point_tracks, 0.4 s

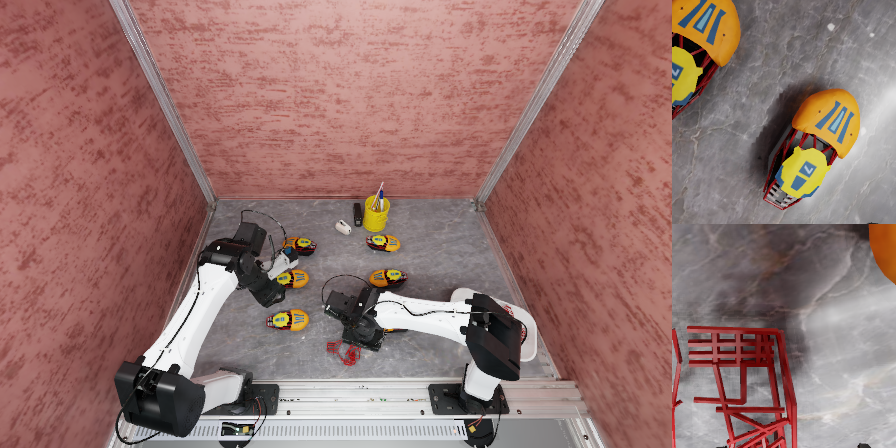R 72 339 803, 0 65 76, 96 20 -17, 51. L -166 181 761, 26 48 84, 67 54 -51, 59. Camera 888, 1 -63 -77
0: (364.2, 326.8, 0.712)
1: (349.0, 339.1, 0.809)
2: (373.4, 345.9, 0.797)
10: (252.4, 276.6, 0.661)
11: (283.1, 300.9, 0.741)
12: (266.9, 281.6, 0.781)

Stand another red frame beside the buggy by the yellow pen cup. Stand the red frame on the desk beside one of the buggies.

0: (390.5, 317.9, 0.688)
1: (370.1, 332.1, 0.783)
2: (395.7, 339.7, 0.772)
10: (267.9, 281.2, 0.666)
11: (296.3, 306.3, 0.743)
12: (277.2, 289.7, 0.783)
